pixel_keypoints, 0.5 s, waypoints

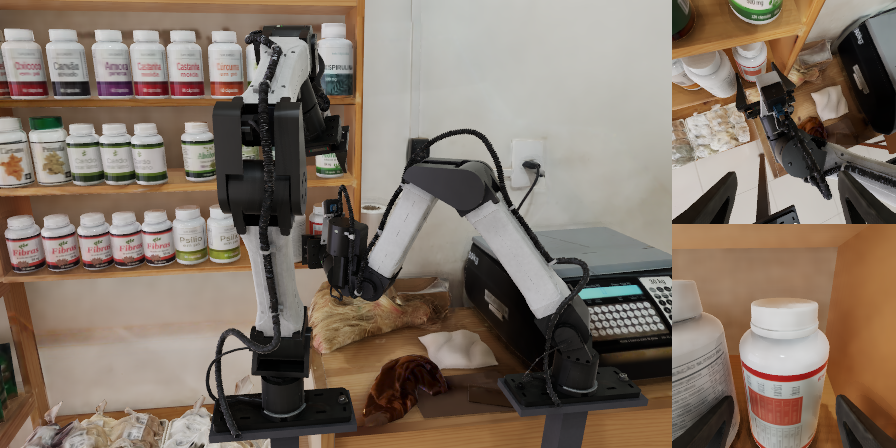R -23 31 1079, -18 -34 92, 98 -6 17, 75. L -23 -99 868, 25 63 74, 97 -10 -24, 75. Camera 604, 0 -95 -30

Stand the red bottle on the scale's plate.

R497551520466522518510517519 L467339500511413501463423499
